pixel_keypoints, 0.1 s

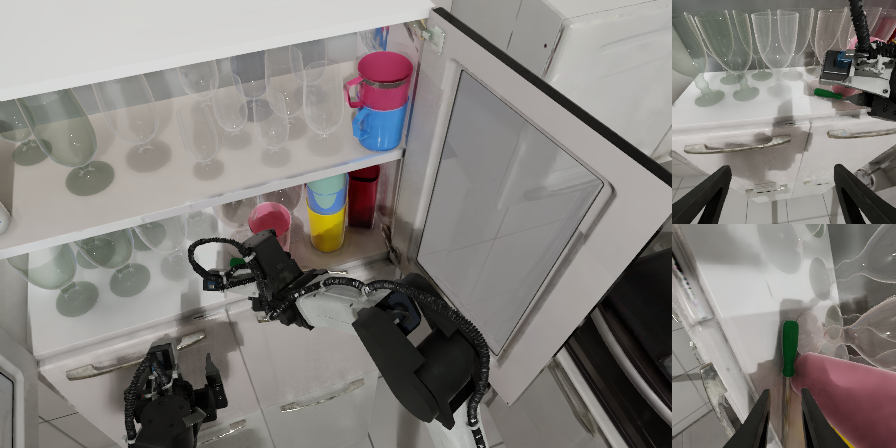R -143 92 955, -38 -8 92, 4 -100 -7, 27. L -243 223 791, -21 -51 83, 98 -17 14, 87. Camera 866, 0 -61 -79

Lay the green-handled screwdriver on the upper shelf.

R436584518420586517421546516 L341811500378703500312724500
